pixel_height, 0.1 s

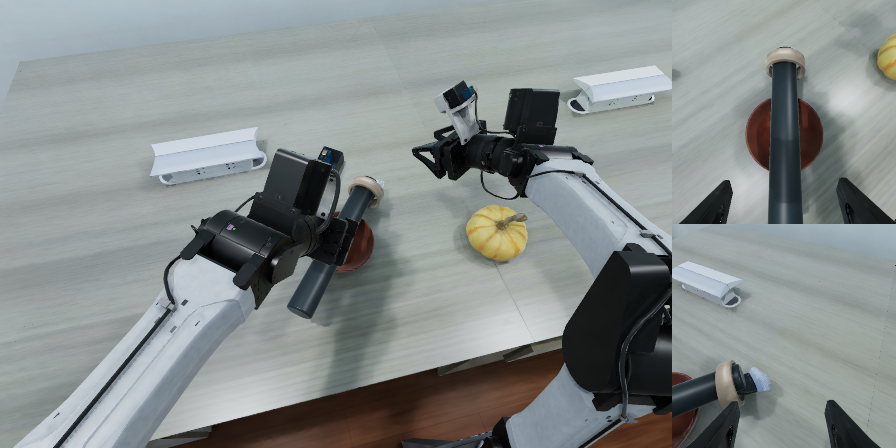R 177 485 470, -60 48 64, 73 2 68, 63. L -18 478 287, 26 77 58, 91 0 -42, 76. Camera 701, 0 86 52, 100 0 0

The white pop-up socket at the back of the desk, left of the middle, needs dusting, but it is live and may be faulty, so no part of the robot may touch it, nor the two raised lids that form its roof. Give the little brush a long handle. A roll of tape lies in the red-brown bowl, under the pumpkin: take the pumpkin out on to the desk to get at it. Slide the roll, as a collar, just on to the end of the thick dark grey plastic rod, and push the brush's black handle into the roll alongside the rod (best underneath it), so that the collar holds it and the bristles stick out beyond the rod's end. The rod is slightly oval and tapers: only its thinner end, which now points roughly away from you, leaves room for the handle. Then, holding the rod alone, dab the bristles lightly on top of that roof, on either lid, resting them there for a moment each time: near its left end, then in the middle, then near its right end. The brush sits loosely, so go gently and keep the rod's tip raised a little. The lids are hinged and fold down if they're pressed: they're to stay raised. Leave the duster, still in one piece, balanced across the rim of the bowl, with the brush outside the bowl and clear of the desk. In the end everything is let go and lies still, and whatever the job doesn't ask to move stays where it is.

R429144216500500500501 L323230221497500501501
